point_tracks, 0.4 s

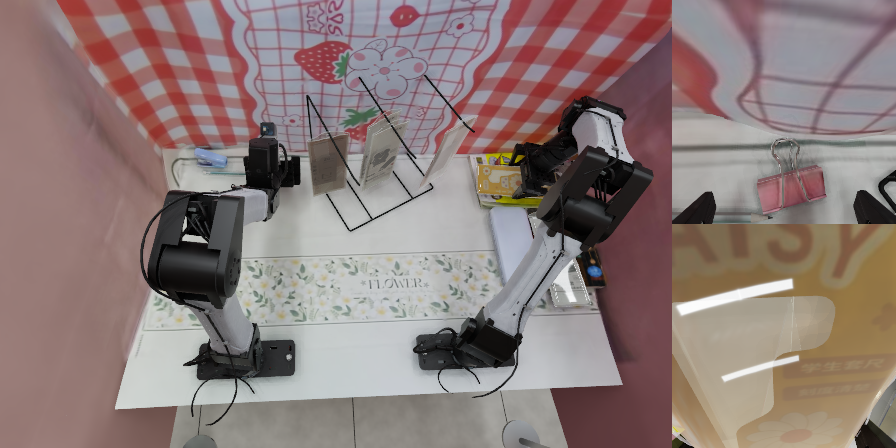R 456 -110 877, -20 36 91, -8 92 -38, 86. L -150 -157 870, -1 -48 88, 100 1 1, 84. Camera 799, 1 -39 -92
0: (551.4, 155.2, 0.768)
1: (512.6, 163.0, 0.898)
2: (517.5, 199.4, 0.857)
10: (269.0, 179.2, 0.765)
11: (297.3, 162.0, 0.871)
12: (256.3, 161.6, 0.869)

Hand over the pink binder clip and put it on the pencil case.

0: (551.4, 155.2, 0.768)
1: (512.4, 161.6, 0.899)
2: (517.8, 200.9, 0.855)
10: (275.2, 181.0, 0.794)
11: (300.6, 163.5, 0.900)
12: (260.9, 164.2, 0.898)
